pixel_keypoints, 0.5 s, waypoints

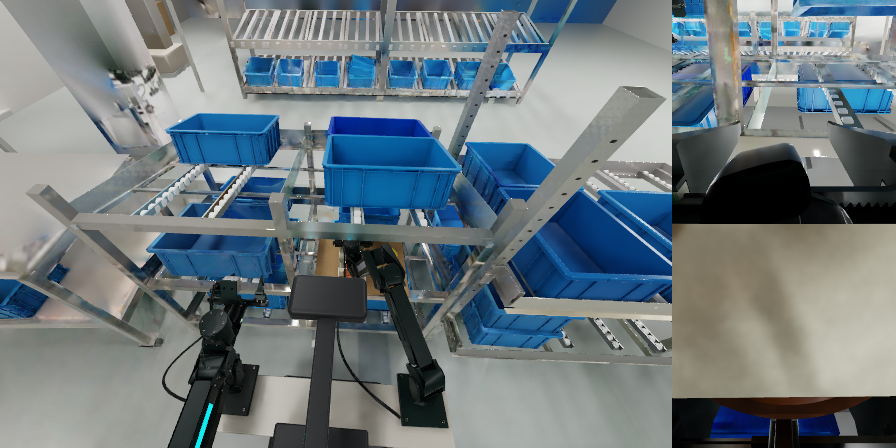R 76 41 1148, 6 -57 82, -100 -5 3, 78. L -268 166 767, 8 -70 71, -100 -6 6, 84. Camera 951, 0 -65 -76

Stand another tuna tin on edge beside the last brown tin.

R517537499524513502510513502 L397639500
